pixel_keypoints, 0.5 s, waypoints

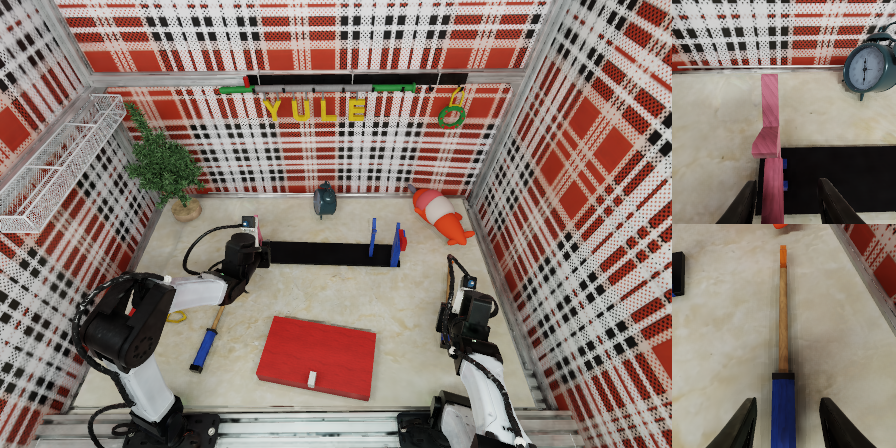R 311 230 863, 18 -8 98, 97 20 -16, 45. L -227 56 972, 5 -39 92, 100 4 -4, 45. Camera 882, 0 -65 -76

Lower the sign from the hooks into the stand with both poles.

R626656501606626500628634502 L402578429425546439406545438
